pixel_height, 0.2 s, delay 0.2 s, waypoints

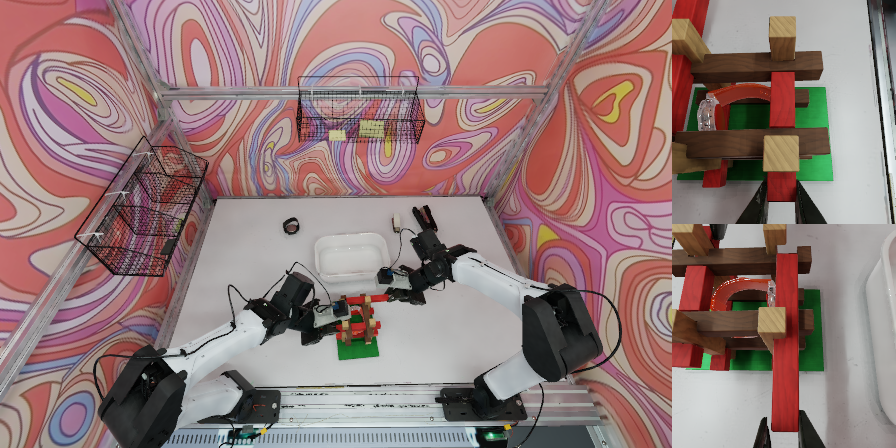R 150 772 374, -63 77 -6, -9 0 100, 15. L -6 783 287, 71 70 7, 9 0 -100, 15. Camera 885, 0 77 64, 100 0 0

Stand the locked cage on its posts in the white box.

R385297113500500501485 L335328103500500499485
